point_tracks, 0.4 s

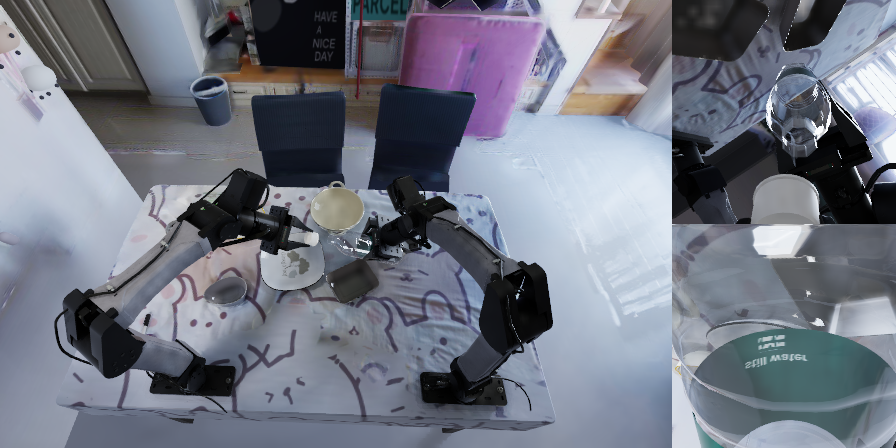R 80 59 919, -55 36 75, 4 91 -40, 59. L -70 30 816, 77 23 60, 25 -97 5, 31. Camera 963, 0 -57 -82
0: (399.1, 230.8, 0.828)
1: (365.9, 232.5, 0.935)
2: (368.4, 261.4, 0.903)
10: (258.5, 225.3, 0.744)
11: (308.2, 226.5, 0.818)
12: (302.5, 247.9, 0.815)

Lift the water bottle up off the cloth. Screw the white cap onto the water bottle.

0: (399.2, 229.0, 0.813)
1: (364.2, 231.7, 0.914)
2: (366.3, 256.0, 0.890)
10: (259.2, 223.1, 0.739)
11: (309.5, 224.6, 0.809)
12: (305.6, 240.9, 0.809)
